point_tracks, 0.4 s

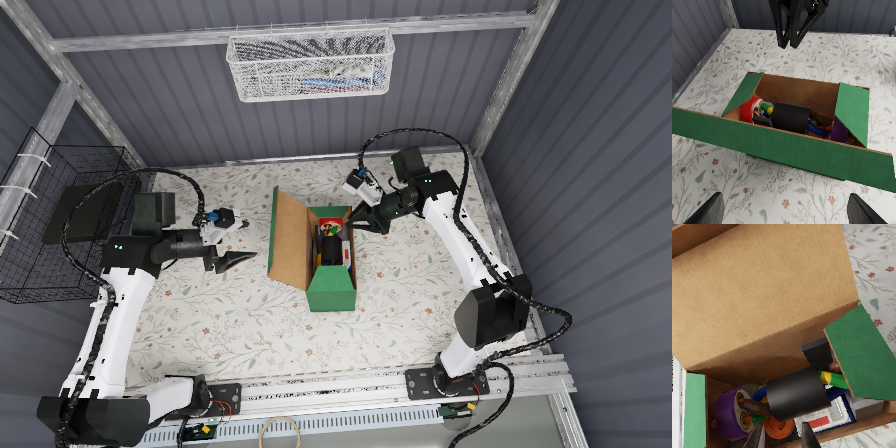R 37 -7 827, -79 29 53, 24 -66 71, 21. L -189 33 748, 82 -4 57, 31 87 -39, 70. Camera 962, -1 -51 -86
0: (397.1, 204.6, 0.763)
1: (350.0, 226.8, 0.812)
2: (353.6, 215.6, 0.841)
10: (187.1, 243.7, 0.680)
11: (251.7, 258.8, 0.731)
12: (242.8, 221.5, 0.766)

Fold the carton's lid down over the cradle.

0: (402.1, 207.5, 0.743)
1: (352.4, 228.3, 0.791)
2: (358.3, 220.1, 0.824)
10: (192.4, 250.9, 0.741)
11: (252.9, 264.6, 0.758)
12: (248.7, 228.6, 0.800)
